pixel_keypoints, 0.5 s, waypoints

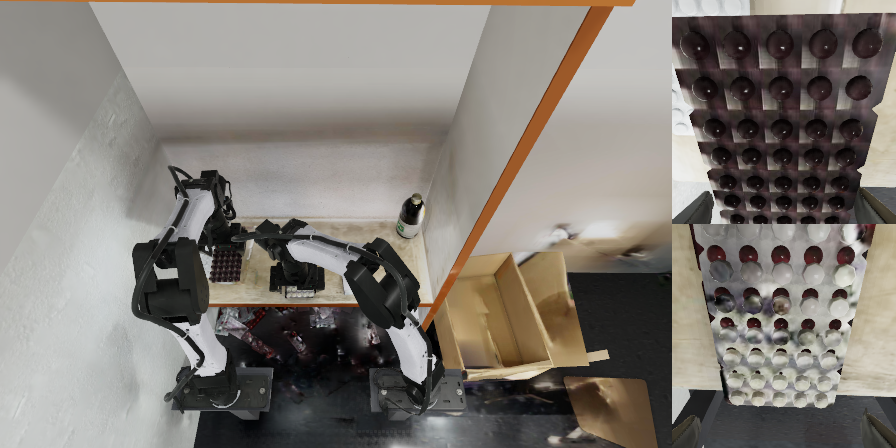R -98 171 961, 0 57 82, 100 -3 2, 91. L -290 75 963, -1 58 81, 100 -2 3, 78. Camera 1310, 1 -57 -82

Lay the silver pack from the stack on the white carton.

R459571519441603517485601516 L380503500408541500375543500
